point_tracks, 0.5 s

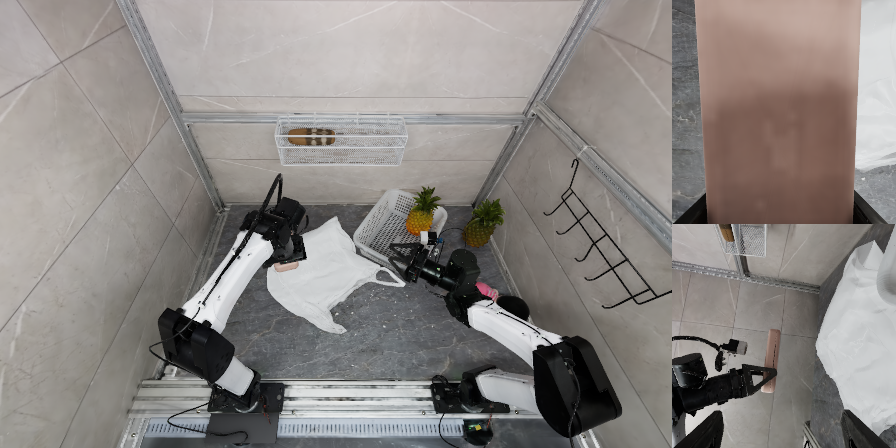R 166 86 784, -84 -38 39, 14 55 82, 75. L -147 96 787, -8 35 93, 97 -19 16, 68. Camera 897, 1 -65 -76
0: (434.4, 272.9, 0.736)
1: (394.3, 246.0, 0.745)
2: (393.0, 261.3, 0.823)
10: (280.8, 245.5, 0.676)
11: (300.3, 254.0, 0.794)
12: (269.8, 260.3, 0.780)

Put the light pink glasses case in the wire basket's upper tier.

0: (432.9, 271.9, 0.738)
1: (392.8, 245.3, 0.743)
2: (391.2, 260.5, 0.822)
10: (327.5, 246.8, 0.678)
11: (344.8, 256.3, 0.785)
12: (329.9, 251.3, 0.798)
